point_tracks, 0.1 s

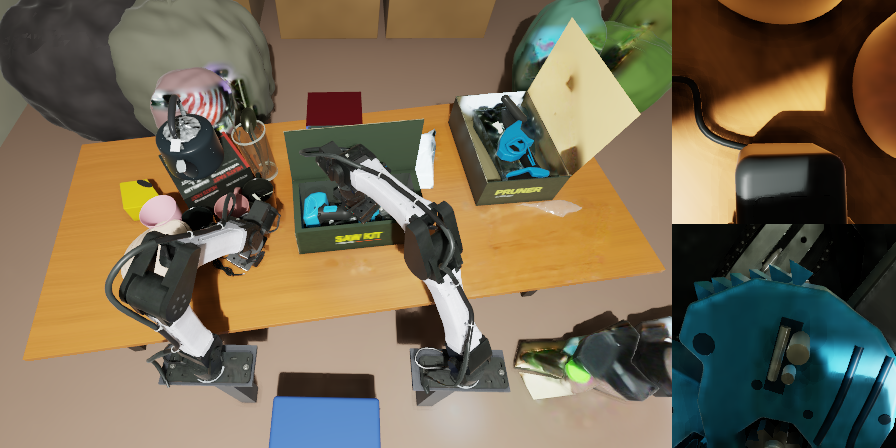R 62 -39 1045, 18 32 93, 69 63 -35, 66. L -253 82 1082, -29 20 94, 44 -84 32, 41. Camera 978, -2 -52 -85
0: (352.6, 191.7, 0.933)
1: (347.8, 199.6, 1.060)
2: (370.6, 219.6, 1.030)
10: (248.5, 247.2, 0.970)
11: (250.6, 244.0, 1.092)
12: (239.2, 263.2, 1.072)

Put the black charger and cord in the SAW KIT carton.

0: (351.3, 195.9, 0.945)
1: (352.2, 209.3, 1.063)
2: (364.1, 219.4, 1.046)
10: (247.8, 248.2, 0.973)
11: (246.3, 252.1, 1.088)
12: (242.7, 258.4, 1.082)
